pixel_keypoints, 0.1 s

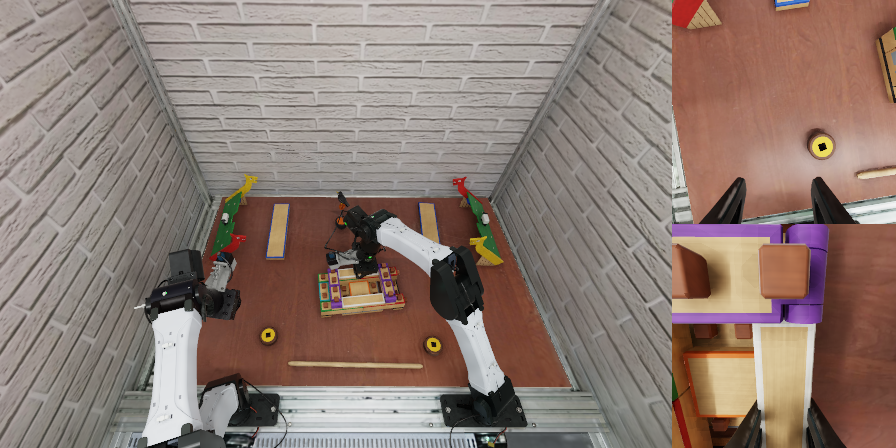R 71 151 960, -17 64 75, -11 -77 63, 31. L -272 197 763, 7 25 97, 98 14 -11, 45. Camera 903, 0 -63 -78

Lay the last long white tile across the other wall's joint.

R532539500524585495521558505 L370616500406619500380613501
